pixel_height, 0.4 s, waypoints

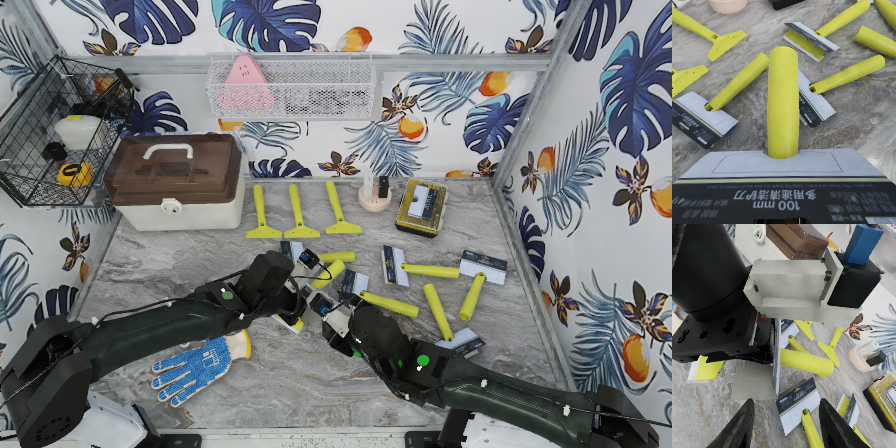R -2 705 357, -50 41 76, 61 -46 65, 50. L -64 760 413, 49 71 50, 71 0 -70, 23. Camera 883, 0 78 63, 100 0 0

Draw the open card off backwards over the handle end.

R331303189501498505499 L307290135503500496477
